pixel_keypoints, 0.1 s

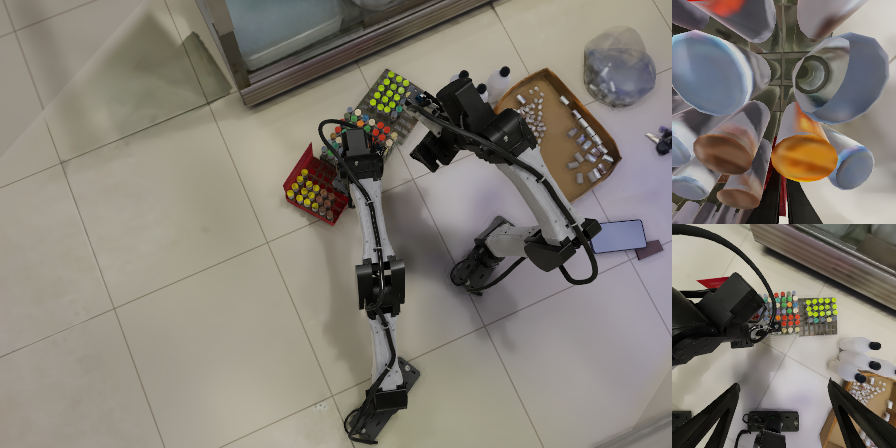R 187 -176 1186, -38 -10 92, 60 -78 16, 89. L 43 -80 1434, -4 14 99, 85 52 -4, 3. Camera 1436, 0 -19 -98

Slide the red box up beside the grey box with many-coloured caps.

R625368500575404499607340500 L531432504533449504528444504
